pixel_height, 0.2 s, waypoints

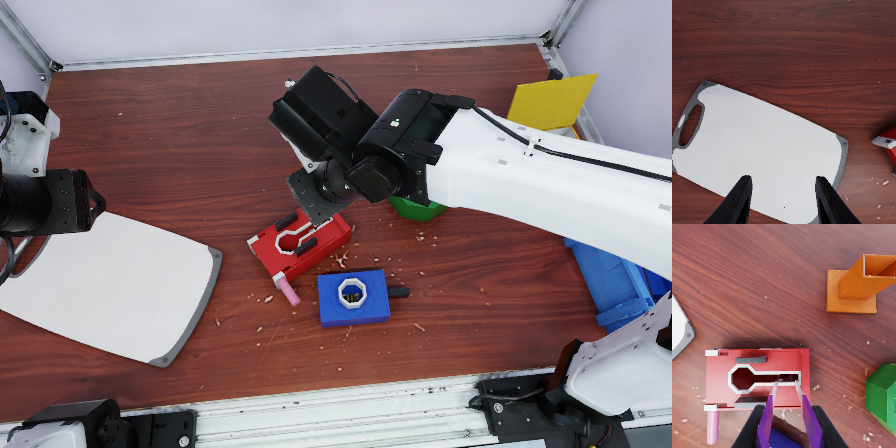R -22 462 284, -29 87 40, 81 -1 59, 30. L -319 420 234, -4 88 47, 100 0 9, 47. Camera 617, 0 90 44, 100 0 0

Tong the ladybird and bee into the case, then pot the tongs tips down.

R317187157501499502499 L078205196500500500501
